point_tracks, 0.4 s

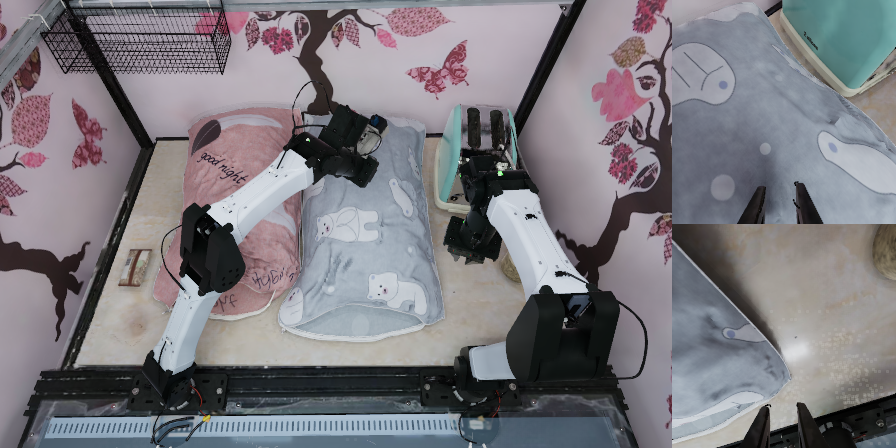R 266 70 818, 2 52 85, 93 30 -21, 19. L 76 -131 907, 48 -3 88, 74 55 -39, 20. Camera 869, -2 -57 -82
0: (479.1, 227.9, 0.715)
1: (453.4, 254.3, 0.822)
2: (471.9, 260.3, 0.813)
10: (345.0, 162.1, 0.802)
11: (375.4, 172.4, 0.899)
12: (362.2, 163.8, 0.915)

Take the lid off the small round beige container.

0: (541.6, 212.2, 0.731)
1: (508.6, 242.5, 0.834)
2: (528.0, 249.3, 0.824)
10: (344.9, 162.5, 0.803)
11: (375.1, 173.2, 0.901)
12: (361.8, 164.6, 0.916)
